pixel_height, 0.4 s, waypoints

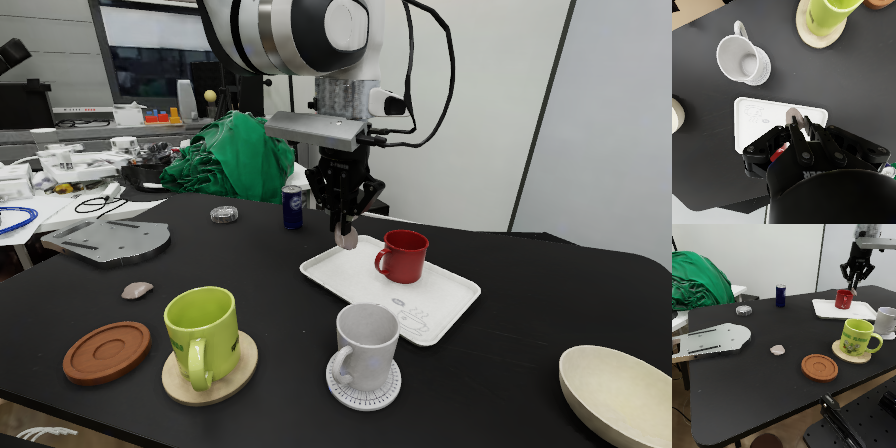R 14 231 478, -1 100 -1, -81 0 58, 19. Camera 392, 1 43 90, 100 -3 0

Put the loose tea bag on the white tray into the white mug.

R365259179501489499481
